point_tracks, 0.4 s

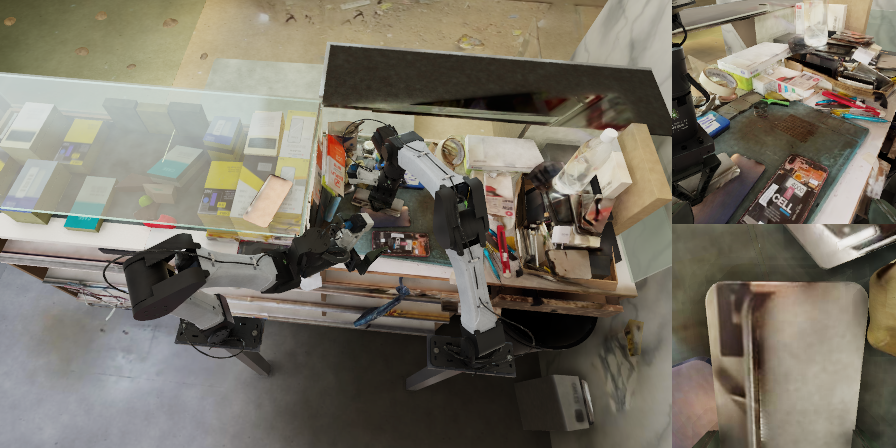R 125 -70 1125, -18 49 85, 33 -79 52, 63. L 85 24 896, 85 -34 41, 50 77 -39, 89. Camera 982, 2 -46 -89
0: (391.2, 175.6, 1.023)
1: (374.7, 211.0, 1.103)
2: (382.5, 189.5, 1.147)
10: (328.7, 253.8, 0.846)
11: (385.6, 253.4, 0.875)
12: (360.4, 216.6, 0.917)

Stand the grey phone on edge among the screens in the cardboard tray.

0: (391.9, 174.1, 1.017)
1: (375.9, 209.4, 1.098)
2: (383.1, 189.6, 1.139)
10: (328.7, 253.8, 0.846)
11: (385.6, 253.4, 0.875)
12: (360.3, 216.5, 0.917)
